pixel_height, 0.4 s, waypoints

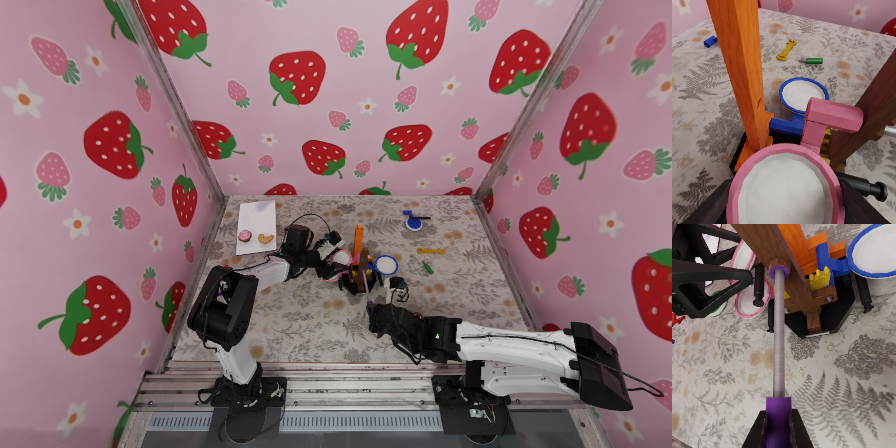R 99 755 304, -42 63 66, 87 48 9, 15. L 11 771 477, 85 46 25, 32 -7 -95, 70. Camera 886, -1 78 63, 100 1 0

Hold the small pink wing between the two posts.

R372308132500500500485 L342261103497500501459
